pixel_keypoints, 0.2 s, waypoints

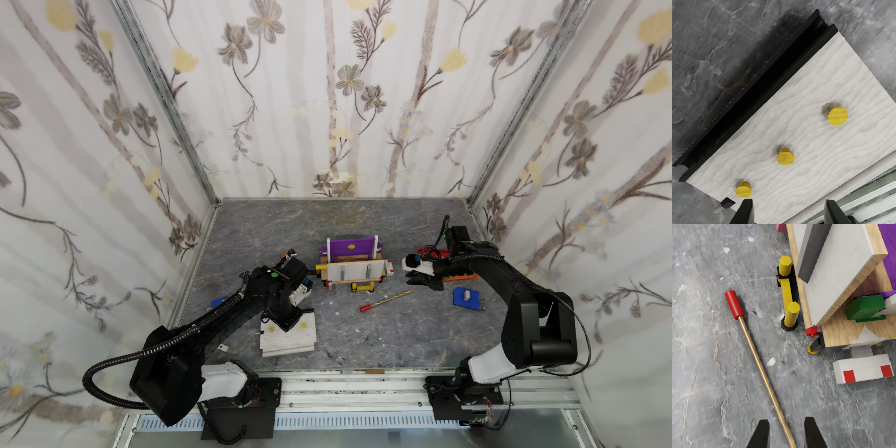R 235 173 864, -67 40 62, 4 -82 57, 20. L -147 285 802, 0 64 77, 79 47 -39, 39. Camera 893, 1 -64 -77

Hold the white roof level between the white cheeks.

R626564470585578474587558481 L444620505459656502442635506
